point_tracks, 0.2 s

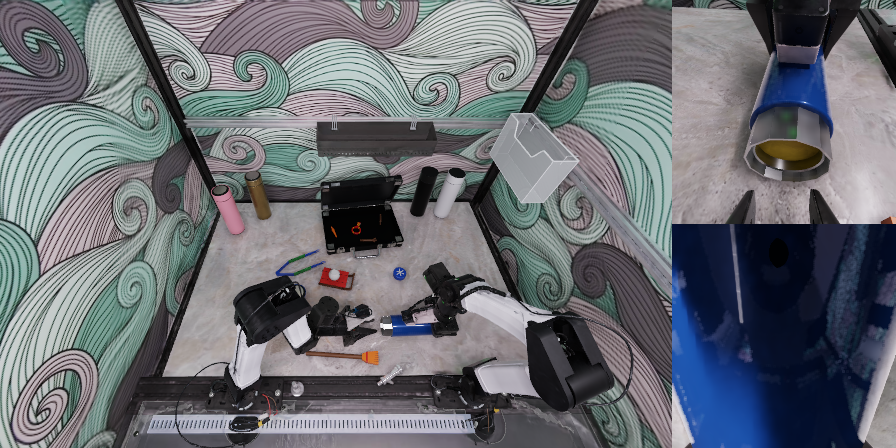R 306 310 842, 2 64 77, -4 -77 64, 65. L 108 312 833, 93 13 34, 14 75 -65, 32. Camera 876, -1 -65 -76
0: (445.9, 308.5, 0.750)
1: (438.6, 338.3, 0.815)
2: (431.2, 310.8, 0.869)
10: (334.6, 325.8, 0.792)
11: (373.0, 334.5, 0.816)
12: (369.3, 317.7, 0.850)

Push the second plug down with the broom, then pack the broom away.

0: (445.0, 308.7, 0.749)
1: (435.8, 336.2, 0.818)
2: (429.9, 313.7, 0.863)
10: (323.4, 325.2, 0.775)
11: (361.7, 336.2, 0.803)
12: (358.8, 319.0, 0.837)
